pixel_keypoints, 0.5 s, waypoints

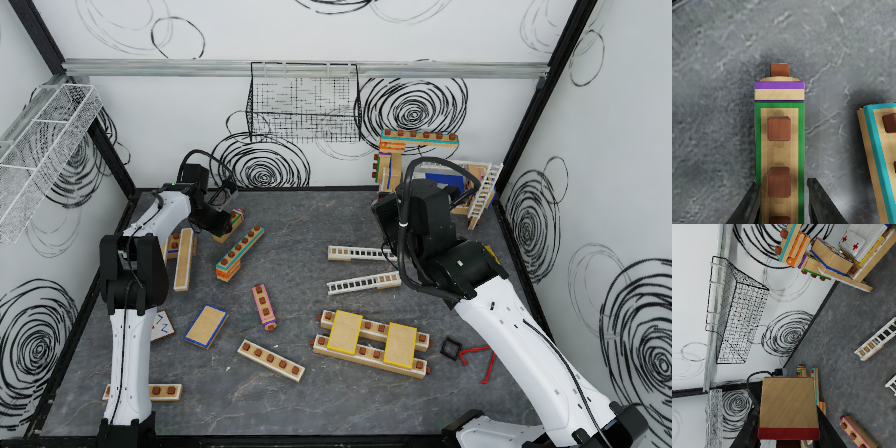R 88 -34 721, -24 -41 88, 37 80 47, 31. L -321 7 1107, 18 30 94, 88 37 -28, 32. Camera 897, 1 -64 -77

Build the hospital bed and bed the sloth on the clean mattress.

R574514500546466510549479490 L357463451382490460375486452
